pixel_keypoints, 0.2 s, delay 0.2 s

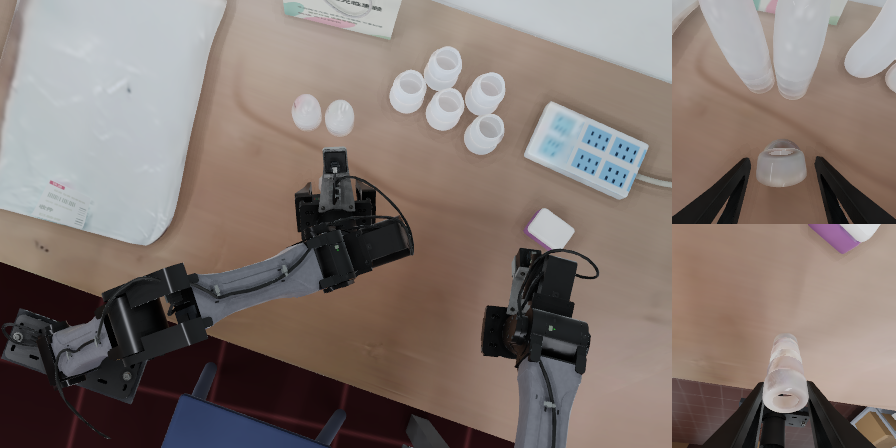R 247 154 1303, -1 9 100, 99 12 -1, 44. L -3 -54 1392, -4 -59 80, 100 -4 2, 69. Camera 1412, 0 -9 -100

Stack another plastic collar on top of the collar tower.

R691665500645657500700667500 L501518500515446500481448500
